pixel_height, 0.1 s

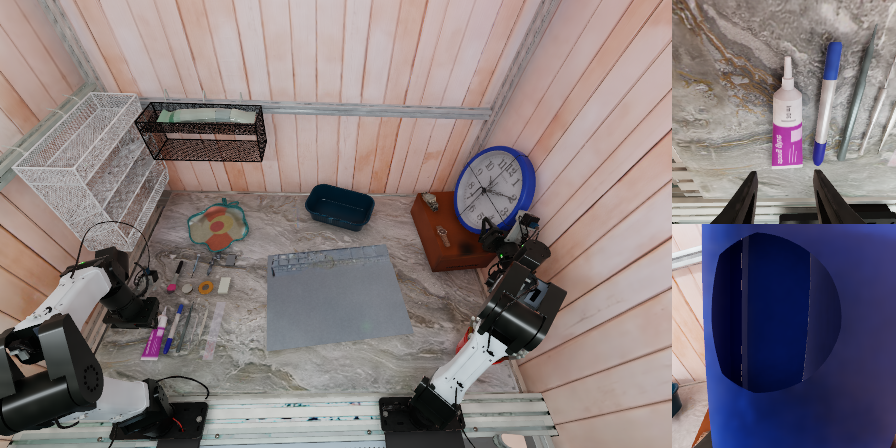R 503 656 572, 3 2 100, 97 22 -3, 62. L -456 780 296, 0 100 -3, 100 0 2, 42. Camera 853, 3 77 64, 100 -4 0

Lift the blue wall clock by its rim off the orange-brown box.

R494221198502501501501 L145323079501500500499
